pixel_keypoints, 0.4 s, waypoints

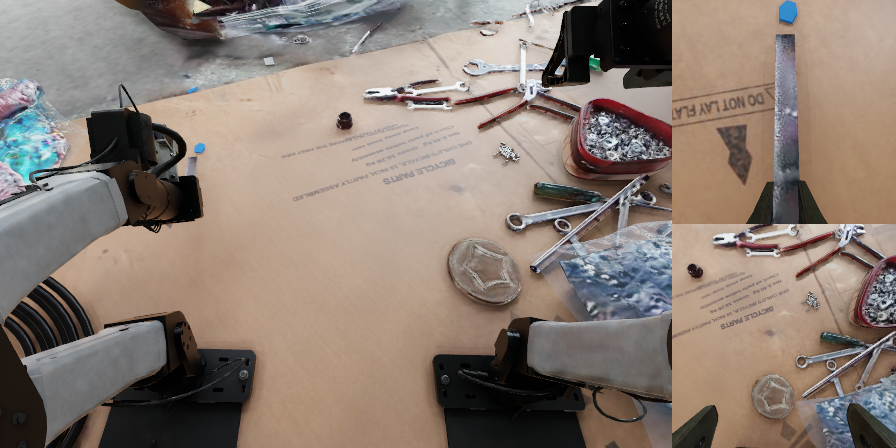R 283 -162 387, -1 6 100, 100 0 1, 92. L -263 -34 604, -9 0 100, 99 -13 9, 18. Camera 549, 0 -53 -85

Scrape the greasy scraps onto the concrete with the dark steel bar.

R864170500704282500804282500 L327436564361461549349463552
